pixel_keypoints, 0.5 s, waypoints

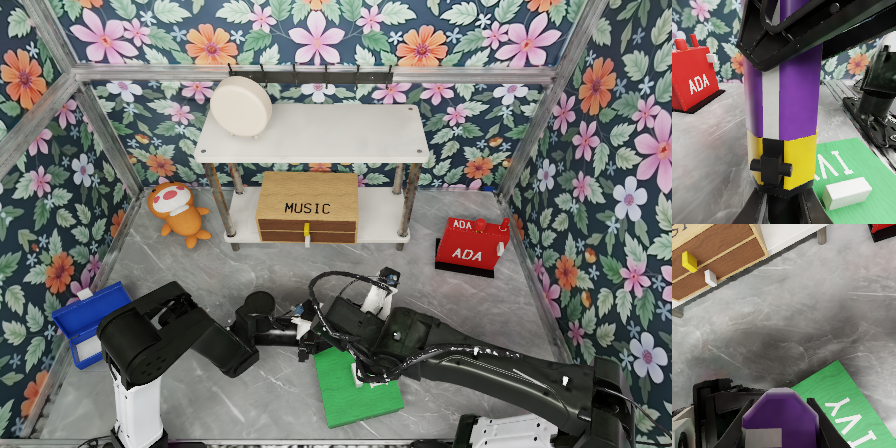R 46 181 750, -7 -5 100, 91 42 8, 37. L 13 233 812, 99 7 8, 0 76 -66, 21. Camera 883, 1 -64 -76

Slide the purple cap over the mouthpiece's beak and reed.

R533670500505627498539649501 L449661501506675505506655496
